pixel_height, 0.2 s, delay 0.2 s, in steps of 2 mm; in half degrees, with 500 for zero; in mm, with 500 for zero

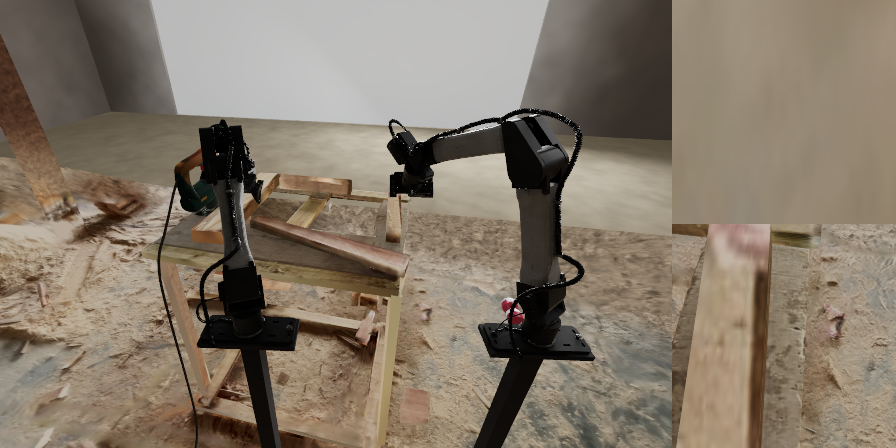R 225 444 934, 11 73 68, 99 -4 -12, 77. L -309 507 1022, 7 95 30, 99 -2 -16, 91. Camera 1292, 0 51 86, 100 0 0

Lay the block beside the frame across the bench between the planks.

R396196410512507501499 L245192400516508504458
